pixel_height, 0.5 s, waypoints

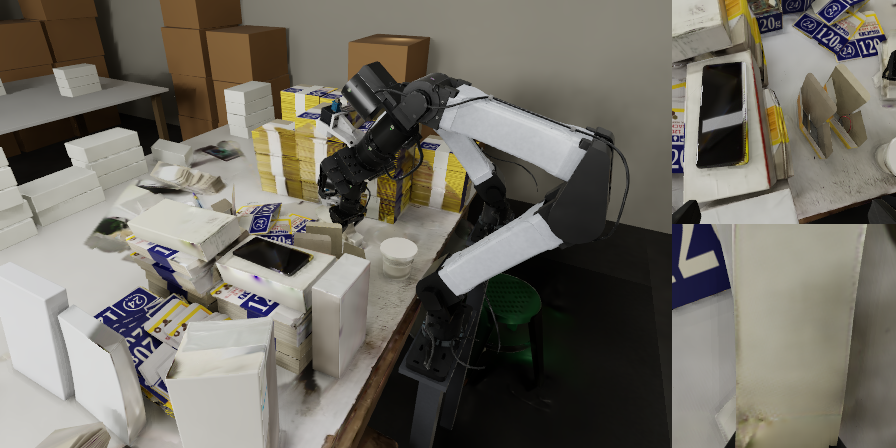R 27 686 1112, -14 98 16, 77 1 64, 38. L 12 335 711, -48 76 45, 68 0 73, 94. Camera 715, 0 51 86, 100 0 0

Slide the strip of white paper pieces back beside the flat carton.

R344231026498498497497 L342183380500500500501
